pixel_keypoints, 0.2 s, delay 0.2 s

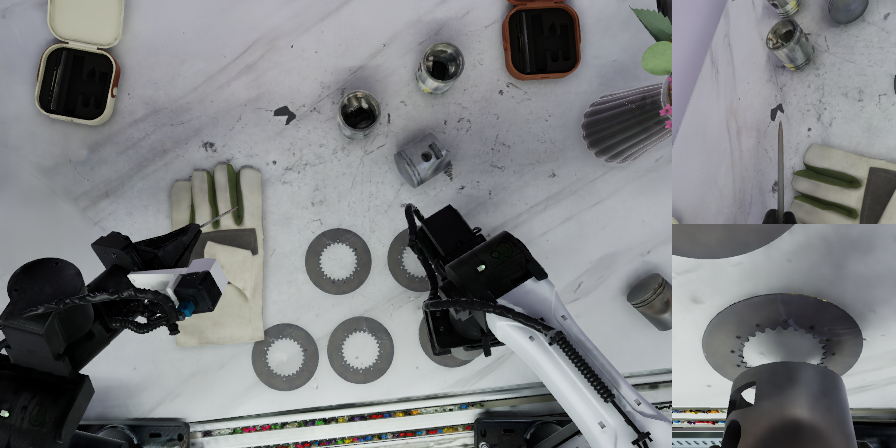R 171 150 794, 5 44 90, 99 -16 2, 57. L -165 12 669, 55 -59 59, 33 80 50, 2. Camera 865, 2 -5 -100

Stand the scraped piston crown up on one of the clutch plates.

R635630531607672528633665527 L273622500358526498352508502
